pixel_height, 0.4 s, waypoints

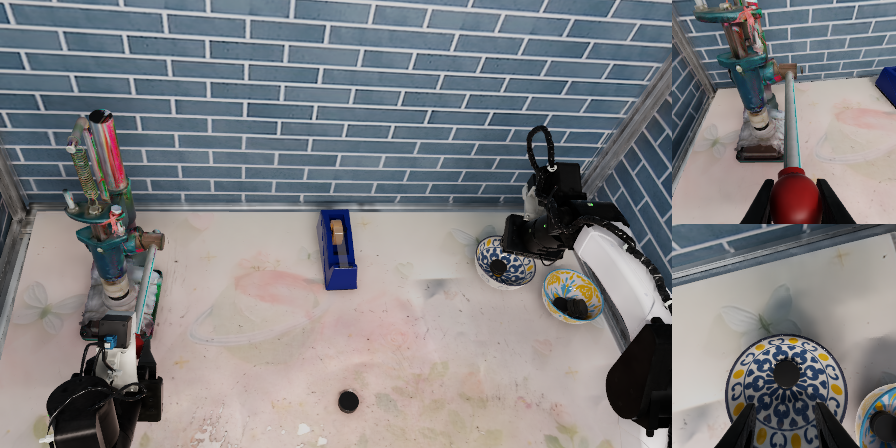R 460 780 632, 5 88 48, 99 1 -11, 44. L -168 698 330, -5 35 94, 100 4 4, 32. Camera 888, 11 77 63, 99 -14 0

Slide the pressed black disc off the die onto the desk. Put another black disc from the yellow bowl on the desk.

R516244108500500500499 L133354180496500499522
